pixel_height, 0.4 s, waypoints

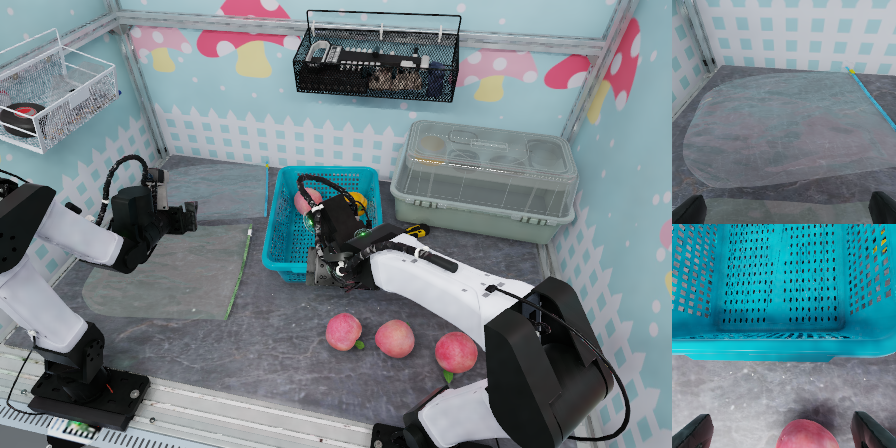R 8 595 498, -12 80 58, 99 13 2, 83. L -378 625 724, 4 31 95, 100 1 -4, 94. Camera 744, 0 69 73, 100 0 0

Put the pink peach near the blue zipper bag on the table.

R323217137507473493502 L175205119500500500500
